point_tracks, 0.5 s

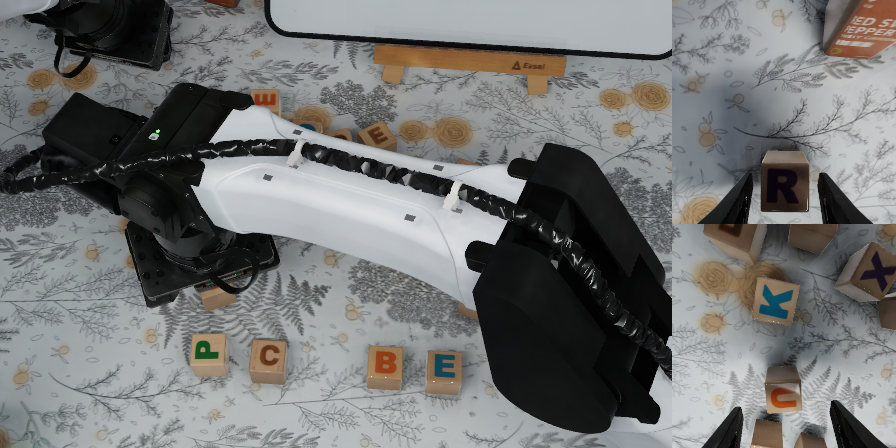R -110 38 749, -5 29 96, 95 -30 14, 64. L -207 -188 915, 13 7 99, 97 21 -14, 49. Camera 724, -2 -49 -87
0: (195.6, 228.3, 0.634)
1: (163.5, 282.3, 0.743)
2: (256.8, 253.0, 0.755)
10: (96.7, 11.4, 0.796)
11: (172.5, 53.4, 0.910)
12: (111.8, 41.5, 0.920)

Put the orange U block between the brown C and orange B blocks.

0: (196.3, 233.5, 0.640)
1: (164.2, 287.4, 0.749)
2: (257.1, 256.8, 0.761)
10: (96.0, 8.5, 0.794)
11: (172.6, 50.2, 0.908)
12: (111.0, 38.1, 0.917)
